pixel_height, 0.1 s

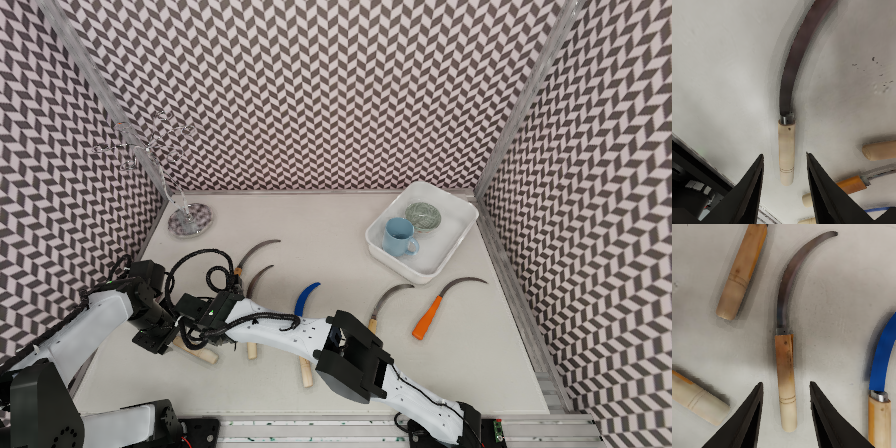R -236 739 277, -8 92 40, 97 -2 23, 45. L -404 742 240, -2 100 0, 39 1 92, 45. Camera 798, -1 78 63, 100 1 0

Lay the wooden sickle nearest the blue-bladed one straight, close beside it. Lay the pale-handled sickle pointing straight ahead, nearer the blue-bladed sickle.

R246323059500500500501 L175339056500500500501
